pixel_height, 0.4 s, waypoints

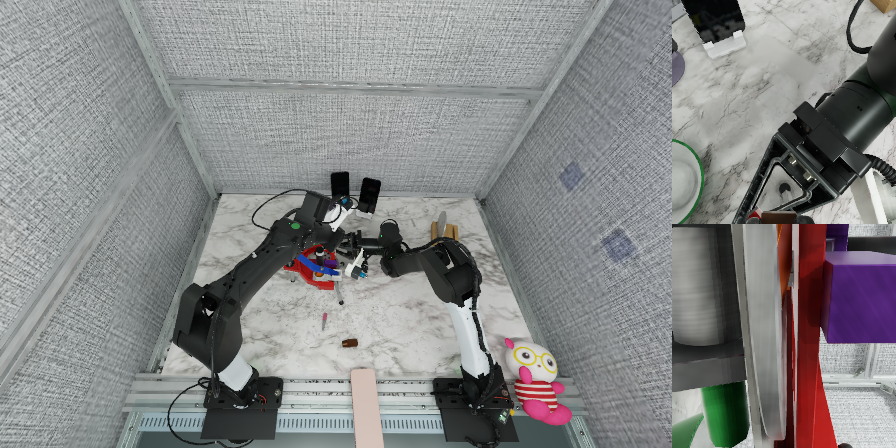R 9 760 504, -100 0 2, 0 -100 -2, 28. L 27 665 486, 50 70 51, 70 2 -71, 15. Camera 882, 2 79 62, 100 -2 0

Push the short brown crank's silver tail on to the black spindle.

R333246122501501500472 L339234217500500500485
